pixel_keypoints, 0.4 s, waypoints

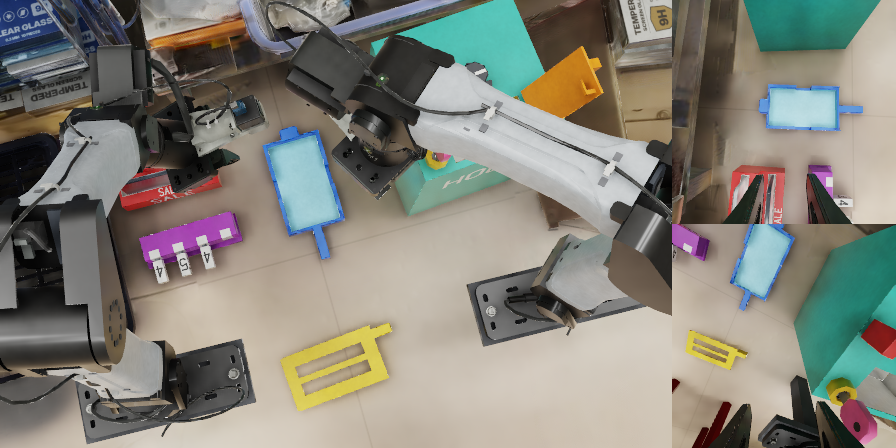R 54 -71 879, 2 17 99, 70 -71 11, 47. L -141 -98 993, 51 -4 86, 32 94 -15, 32. Camera 1157, 0 -17 -99

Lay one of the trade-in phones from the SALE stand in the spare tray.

R501434561483486555522451551 L284386519334431532325381530
